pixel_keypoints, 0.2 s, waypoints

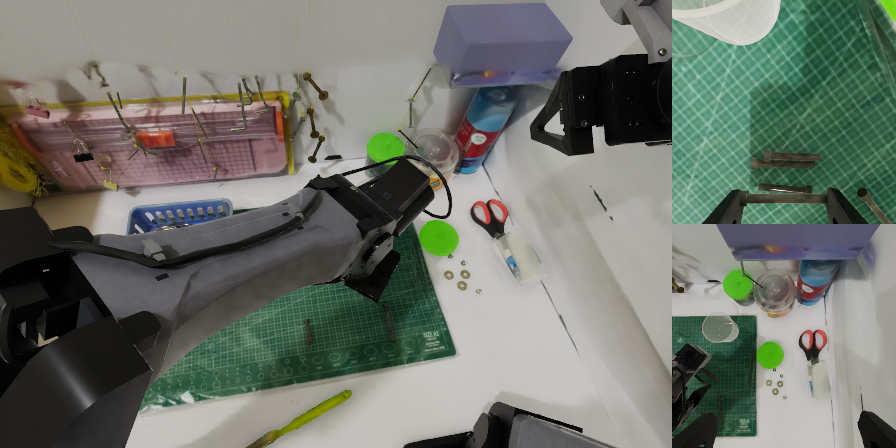R 246 -99 369, -14 -3 99, 99 -11 13, 92. L 31 69 562, 7 28 96, 88 44 -19, 54. Camera 558, 6 -52 -85

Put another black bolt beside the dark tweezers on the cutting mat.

R875288500694356499798345501 L529561488550606483518565491
